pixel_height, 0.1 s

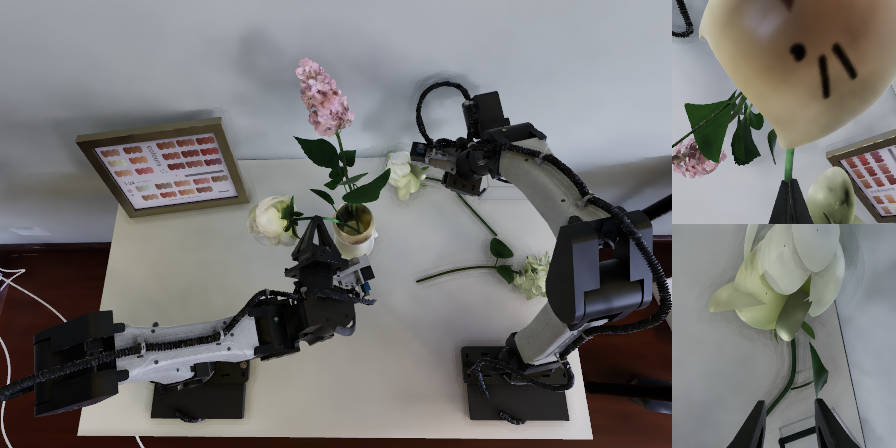R 201 827 381, -21 95 22, 27 -16 95, 35. L -62 689 233, 0 10 99, -60 79 -8, 1. Camera 910, -4 95 32, 100 4 0

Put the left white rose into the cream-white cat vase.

R449176083500500500501 L318224218499501500499
